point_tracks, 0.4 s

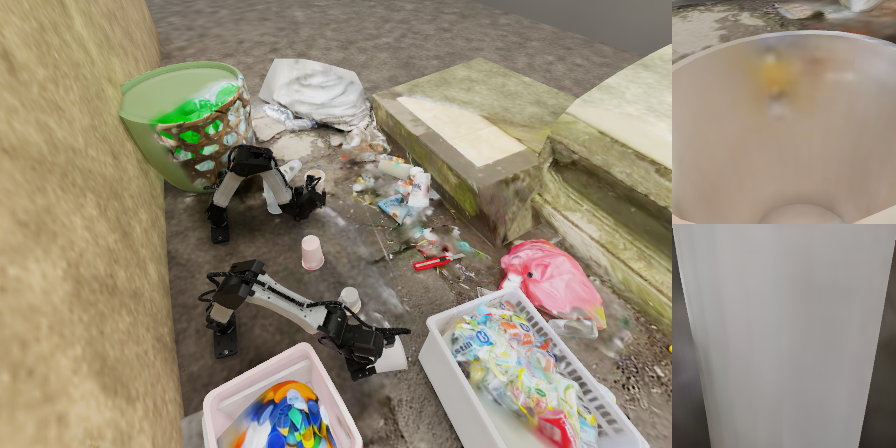R 85 389 919, 40 56 73, 22 71 -67, 94. L -102 -159 1419, 18 -62 76, 98 17 -9, 94. Camera 1034, 0 -64 -77
0: (350.0, 345.5, 0.832)
1: (359.8, 338.4, 0.957)
2: (370.7, 377.1, 0.881)
10: (306.8, 204.0, 1.327)
11: (325.7, 190.8, 1.414)
12: (301.2, 186.6, 1.424)

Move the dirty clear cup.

0: (351.8, 350.6, 0.856)
1: (358.9, 342.0, 0.984)
2: (369.1, 380.4, 0.911)
10: (309.8, 200.2, 1.339)
11: (327.6, 186.3, 1.425)
12: (303.0, 183.7, 1.435)
